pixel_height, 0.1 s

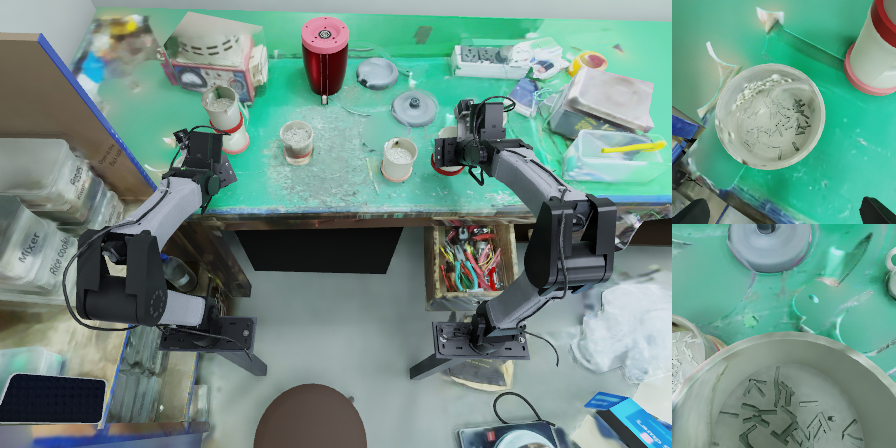R 302 755 598, -5 76 64, 100 0 8, 83. L -317 772 524, -36 74 57, 86 2 51, 91. Camera 892, 1 89 46, 100 -1 0

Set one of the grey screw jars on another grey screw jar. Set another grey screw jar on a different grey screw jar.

R454141168508500501497 L200180121505494502501
